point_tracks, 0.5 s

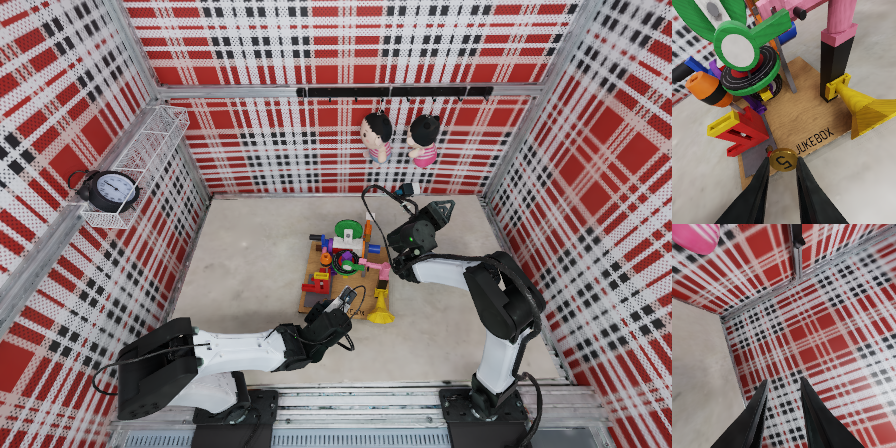R 299 -46 798, 80 -49 34, 21 -30 -93, 35. L 1 226 816, 29 -26 92, 80 59 -9, 29. Camera 880, 0 -64 -77
0: (415.4, 229.1, 0.758)
1: (441.6, 210.5, 0.824)
2: (453.0, 203.3, 0.773)
10: (321.8, 331.8, 0.705)
11: (343.5, 311.5, 0.813)
12: (329.2, 300.6, 0.818)

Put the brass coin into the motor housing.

0: (415.4, 229.1, 0.758)
1: (441.6, 210.6, 0.824)
2: (453.0, 203.3, 0.773)
10: (319.3, 318.5, 0.706)
11: (332.7, 281.6, 0.799)
12: (325.5, 280.0, 0.800)
